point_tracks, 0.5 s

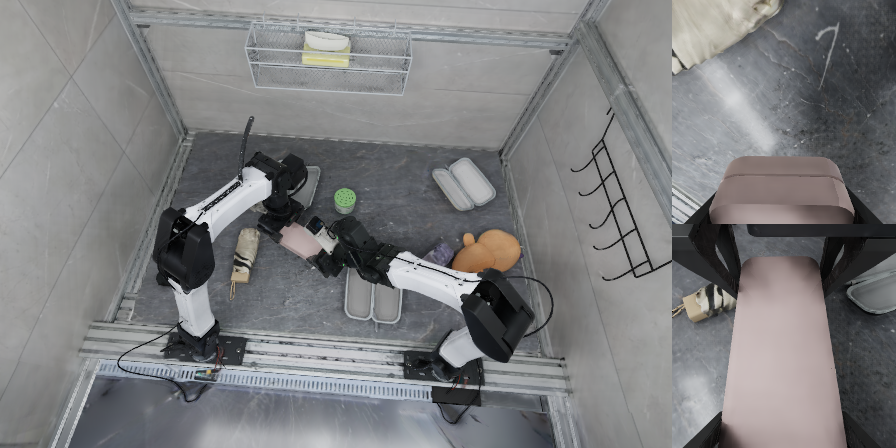R -45 69 953, -64 -4 77, 56 -70 43, 68. L -139 18 986, 2 54 84, 54 -71 44, 68. Camera 985, 2 -51 -86
0: (349.3, 255.5, 0.861)
1: (308.6, 263.1, 0.934)
2: (328.3, 238.3, 0.972)
10: (277.8, 204.6, 0.885)
11: (294.4, 219.1, 1.006)
12: (274.6, 242.5, 0.967)

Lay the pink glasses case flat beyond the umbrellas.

0: (349.3, 255.5, 0.861)
1: (305.6, 266.9, 0.929)
2: (331.1, 234.9, 0.978)
10: (277.8, 204.6, 0.885)
11: (289.9, 224.4, 0.997)
12: (279.4, 236.9, 0.976)
